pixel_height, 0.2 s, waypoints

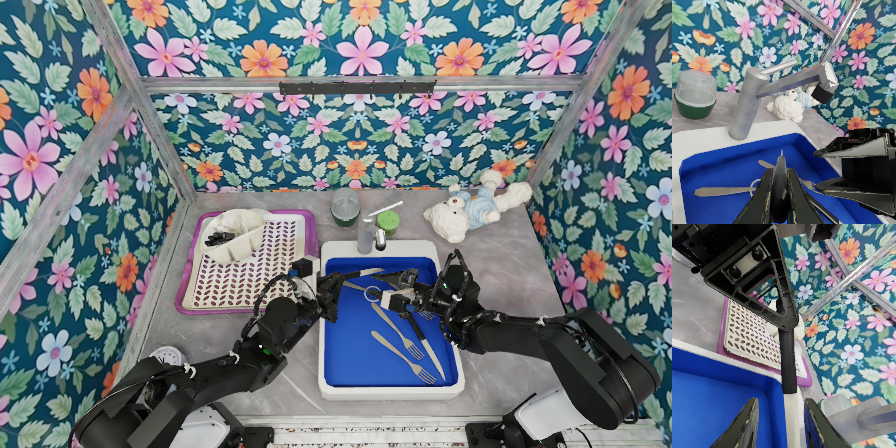R 82 717 400, -93 11 35, 18 -70 70, 33. L 1 693 402, 62 5 78, 73 -39 -56, 10. Camera 892, -1 78 63, 100 1 0

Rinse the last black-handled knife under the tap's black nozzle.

R381290160484510495501 L326275215497497504490
